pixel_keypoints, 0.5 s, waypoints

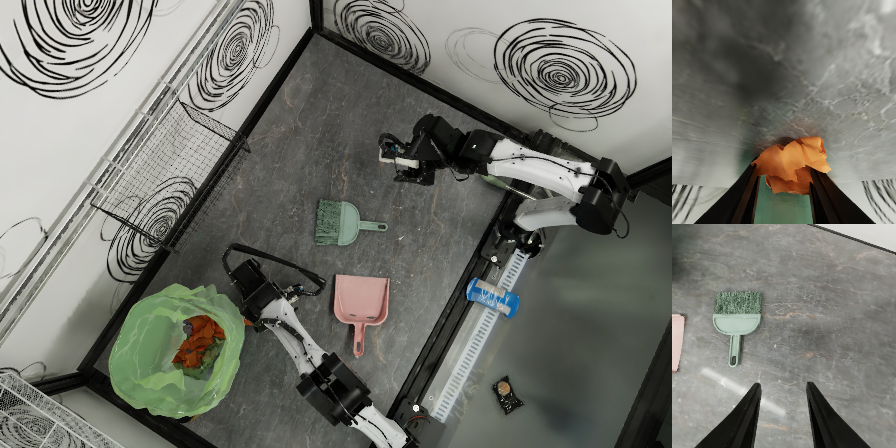R 157 -135 1130, -57 12 82, 10 -97 21, 46. L -204 237 1185, -31 39 87, 49 85 -21, 46. Camera 1224, 0 -20 -98

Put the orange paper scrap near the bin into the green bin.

R599401500562439499564398501 L431614432427646440416614438
